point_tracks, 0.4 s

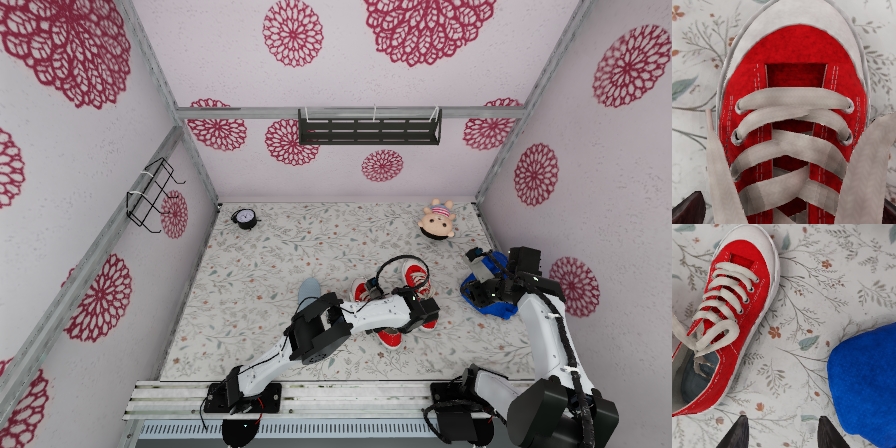R 386 187 804, -20 19 96, 93 -28 25, 39. L 122 278 888, -28 15 95, 88 -35 32, 92. Camera 890, 0 -64 -77
0: (501.2, 290.5, 0.689)
1: (460.8, 292.1, 0.797)
2: (477.3, 285.2, 0.811)
10: (392.1, 317.3, 0.774)
11: (388.6, 303.2, 0.905)
12: (359.2, 318.9, 0.870)

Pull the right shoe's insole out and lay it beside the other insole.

0: (501.2, 290.5, 0.689)
1: (460.7, 292.1, 0.797)
2: (477.4, 285.1, 0.811)
10: (392.2, 317.1, 0.772)
11: (388.5, 303.1, 0.903)
12: (359.9, 318.4, 0.869)
